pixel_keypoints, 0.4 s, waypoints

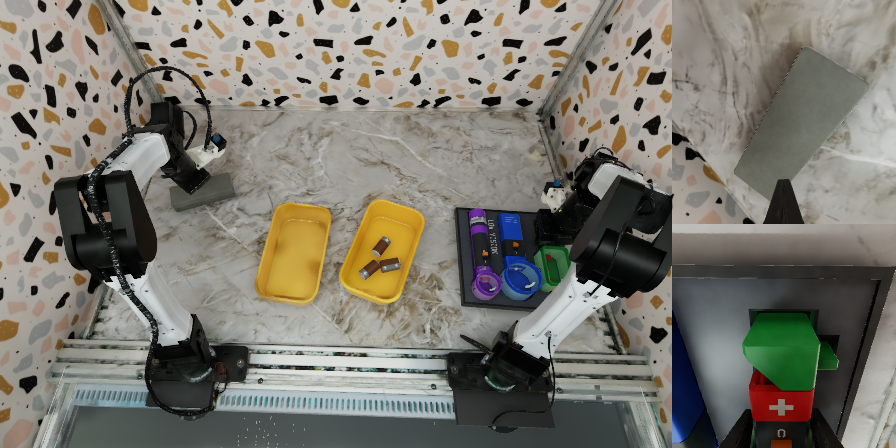R 495 41 896, 2 51 86, 100 7 -7, 40. L -346 -105 936, -8 19 98, 73 67 -7, 0. Camera 842, -2 -50 -87

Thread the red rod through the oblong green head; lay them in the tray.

R752461431705507438737510438
